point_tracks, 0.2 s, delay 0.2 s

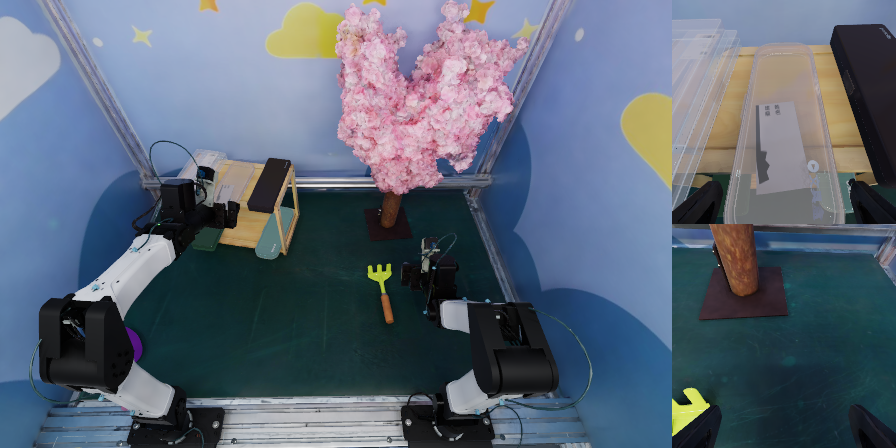R 249 120 951, 3 -31 95, 100 -2 -4, 92. L -308 -52 883, 14 -32 94, 98 15 -10, 91. Camera 885, 1 -63 -77
0: (432.9, 286.1, 0.837)
1: (403.0, 266.0, 0.953)
2: (442.3, 265.5, 0.949)
10: (196.6, 218.3, 0.771)
11: (240.5, 207.5, 0.878)
12: (201.0, 201.7, 0.888)

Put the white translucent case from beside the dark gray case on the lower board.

0: (432.9, 286.1, 0.837)
1: (403.0, 265.9, 0.953)
2: (442.3, 265.5, 0.949)
10: (171.4, 207.0, 0.693)
11: (223.8, 192.7, 0.794)
12: (180.7, 185.0, 0.807)
